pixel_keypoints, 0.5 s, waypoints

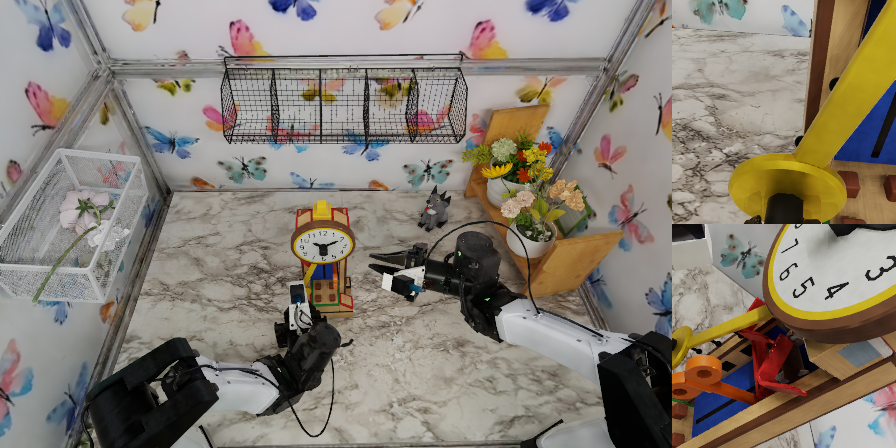R 76 72 768, -92 -19 34, 14 -98 -17, 18. L -77 165 848, -12 -57 81, 99 -11 7, 17. Camera 867, 0 -65 -76

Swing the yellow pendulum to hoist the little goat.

R628610405561591433568569459 L467684500471613500457617500
